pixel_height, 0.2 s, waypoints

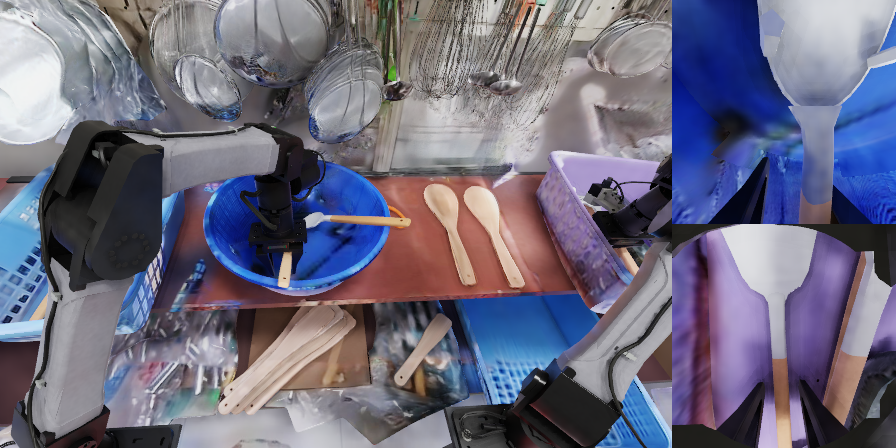R 613 539 450, -3 98 19, 100 2 3, 39. L -87 511 351, 4 96 -28, 99 0 12, 38. Camera 558, 2 74 68, 100 -3 0

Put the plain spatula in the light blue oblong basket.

R590244010503500499501 L283268046500500500499
